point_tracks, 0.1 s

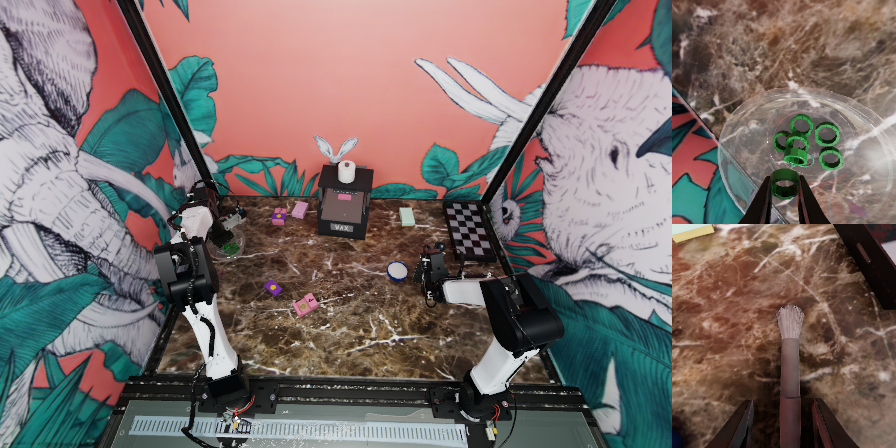R 323 162 975, 23 -7 97, 94 28 -20, 40. L -399 55 985, -11 37 92, 72 67 -19, 21. Camera 863, 1 -64 -77
0: (431.6, 279.1, 0.859)
1: (419.5, 267.6, 0.981)
2: (436.7, 272.9, 0.969)
10: (213.4, 227.3, 0.874)
11: (227.2, 243.5, 0.981)
12: (219.8, 235.6, 0.989)

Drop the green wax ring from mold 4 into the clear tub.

0: (431.6, 280.3, 0.859)
1: (420.4, 269.5, 0.982)
2: (436.2, 274.3, 0.970)
10: (213.2, 226.5, 0.873)
11: (225.4, 240.7, 0.982)
12: (221.9, 236.8, 0.986)
